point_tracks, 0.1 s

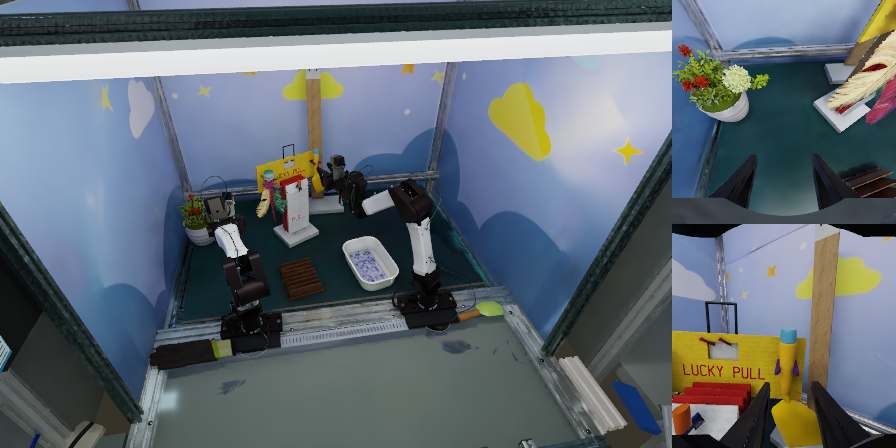R -46 -220 1457, -59 -68 43, 79 -39 47, 46. L -369 2 1345, -6 -6 100, 100 -4 6, 59. Camera 1051, 0 -78 -62
0: (342.7, 187.3, 1.405)
1: (317.4, 170.3, 1.441)
2: (330.9, 165.0, 1.472)
10: (225.8, 226.8, 1.226)
11: (244.7, 224.2, 1.348)
12: (222.6, 225.1, 1.343)

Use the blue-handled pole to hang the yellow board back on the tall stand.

0: (351.1, 189.4, 1.399)
1: (326.8, 171.9, 1.442)
2: (340.7, 167.5, 1.472)
10: (225.8, 226.8, 1.226)
11: (244.8, 224.2, 1.348)
12: (222.6, 225.1, 1.343)
